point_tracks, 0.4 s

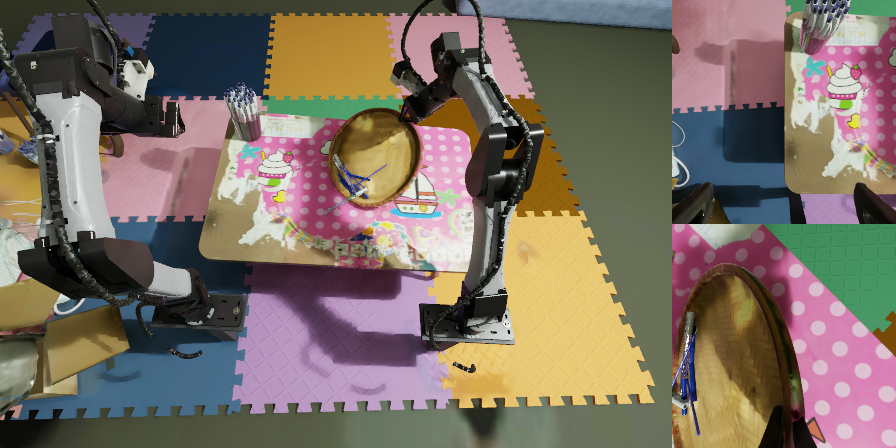R 178 -278 926, -43 18 88, 72 -52 46, 8. L -346 -187 681, 2 -2 100, 100 4 -2, 93. Camera 832, 1 -46 -89
0: (435.0, 95.1, 0.820)
1: (400.5, 120.0, 0.920)
2: (407.1, 115.9, 0.933)
10: (116.8, 107.7, 0.561)
11: (185.6, 128.0, 0.680)
12: (127.5, 126.2, 0.682)

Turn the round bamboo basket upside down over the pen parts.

0: (420.6, 86.2, 0.731)
1: (397.2, 105.0, 0.848)
2: (403.2, 99.6, 0.850)
